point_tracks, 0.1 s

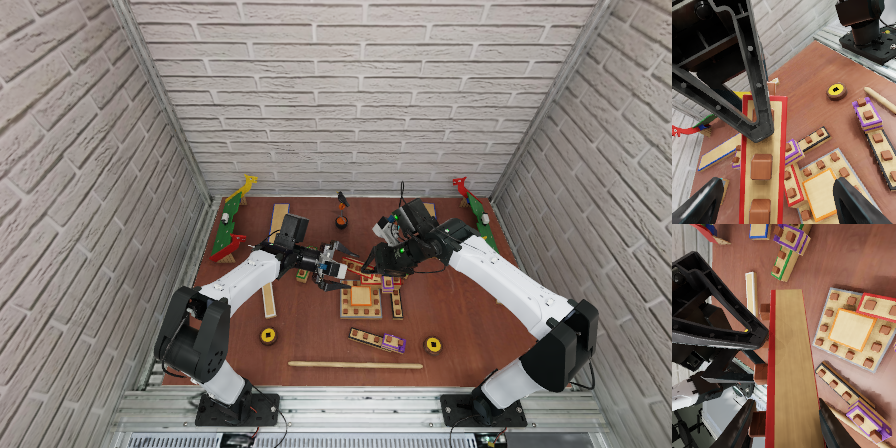R 90 117 765, -62 42 66, 78 22 59, 43. L 37 122 791, 94 27 21, -26 96 -6, 76. Camera 903, 0 -63 -78
0: (408.6, 253.4, 0.686)
1: (362.7, 268.6, 0.747)
2: (380.3, 271.8, 0.784)
10: (306.0, 259.4, 0.765)
11: (345.4, 288.5, 0.788)
12: (354.9, 252.7, 0.794)

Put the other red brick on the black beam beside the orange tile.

0: (408.6, 253.5, 0.685)
1: (368.9, 269.7, 0.760)
2: (374.5, 270.8, 0.771)
10: (309.8, 259.1, 0.770)
11: (349.2, 286.5, 0.798)
12: (357.7, 251.0, 0.802)
